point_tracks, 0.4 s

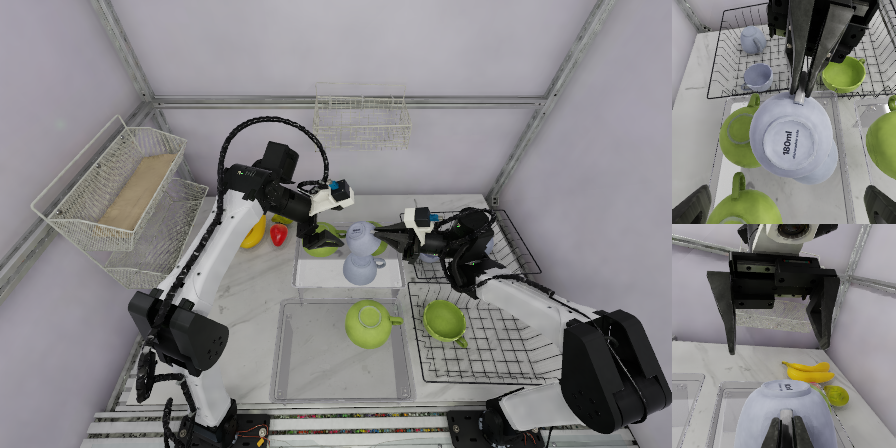R 98 20 646, -98 -17 12, 21 -87 45, 8. L 5 2 642, 78 33 54, 1 85 -53, 91. Camera 796, 1 -64 -76
0: (433.0, 242.3, 0.631)
1: (378.4, 238.3, 0.640)
2: (380.1, 227.5, 0.652)
10: (292.6, 205.5, 0.577)
11: (338.6, 246.6, 0.612)
12: (338.0, 204.8, 0.671)

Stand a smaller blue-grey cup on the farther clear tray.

0: (433.3, 243.4, 0.630)
1: (378.9, 236.8, 0.640)
2: (380.3, 229.0, 0.649)
10: (292.6, 205.5, 0.577)
11: (338.6, 246.8, 0.612)
12: (338.0, 204.6, 0.671)
